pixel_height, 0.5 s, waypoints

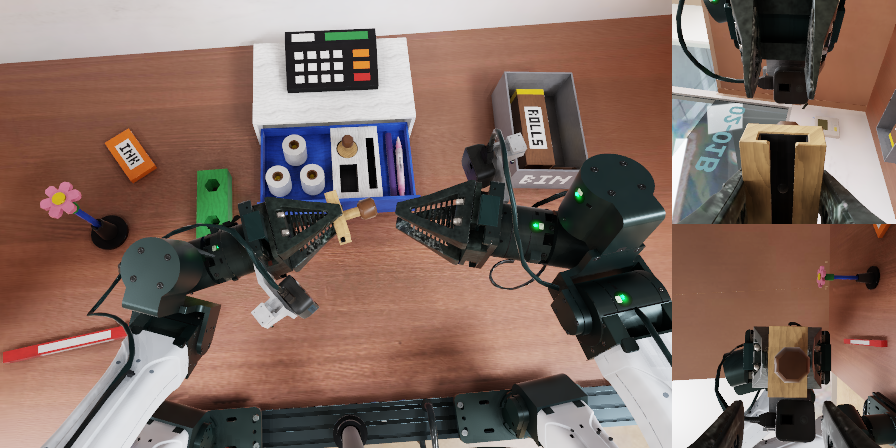R 79 455 165, -97 13 21, 13 99 -1, 37. L -5 470 166, 95 -14 29, 15 99 -2, 30. Camera 786, 0 95 32, 100 0 0

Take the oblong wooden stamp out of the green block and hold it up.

R408216331500500500501 L334222321501501500470
